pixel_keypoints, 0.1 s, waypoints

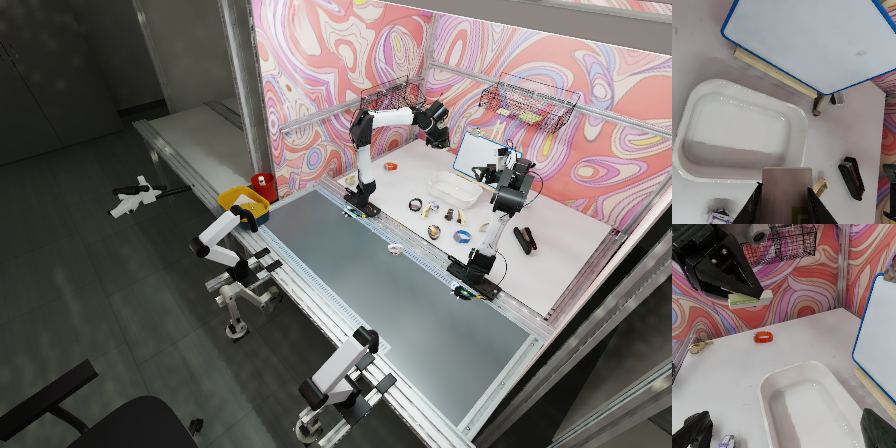R 628 -243 1442, -45 -51 74, 89 -18 42, 87. L 504 -354 1529, 70 41 59, 69 -14 -71, 24. Camera 1037, 0 -74 -67

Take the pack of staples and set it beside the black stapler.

R663428507632414502647408505 L600366498620385489614390485
